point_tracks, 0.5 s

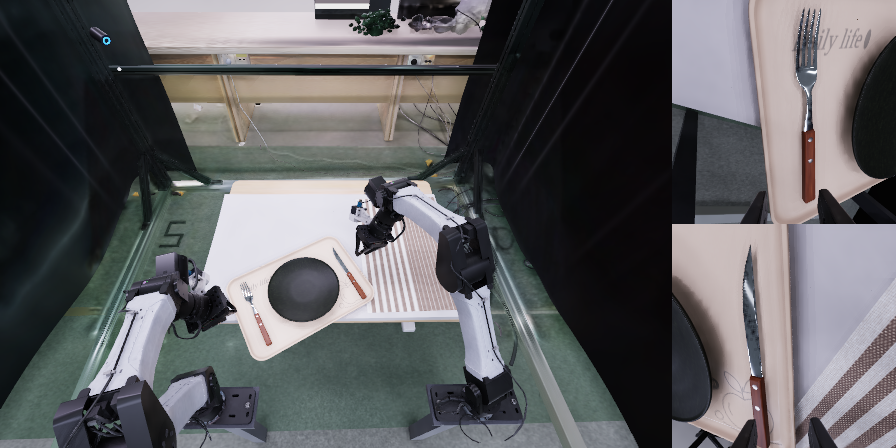R 79 83 912, -39 69 61, 81 -6 59, 31. L -274 226 766, 33 37 87, 80 -59 -5, 31. Camera 825, 1 -64 -77
0: (381.7, 224.1, 0.839)
1: (355.8, 252.6, 0.897)
2: (368.7, 250.6, 0.928)
10: (192.4, 306.8, 0.662)
11: (235.7, 307.5, 0.764)
12: (219.6, 319.2, 0.767)

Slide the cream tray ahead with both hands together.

0: (380.2, 219.3, 0.833)
1: (353.7, 249.0, 0.886)
2: (366.3, 246.7, 0.919)
10: (194.8, 311.9, 0.656)
11: (238.0, 310.6, 0.760)
12: (222.4, 323.8, 0.761)
